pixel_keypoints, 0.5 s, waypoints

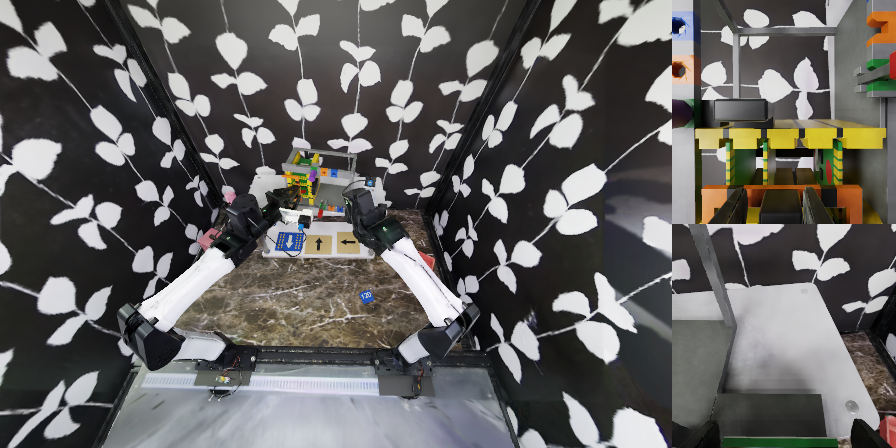R 97 -59 726, 15 -41 90, 98 15 -9, 77. L -124 -97 696, 58 -63 52, -1 64 77, 33. Camera 908, 2 -64 -77

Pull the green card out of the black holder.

R529495500524472496535474504 L433489500462462495460446505
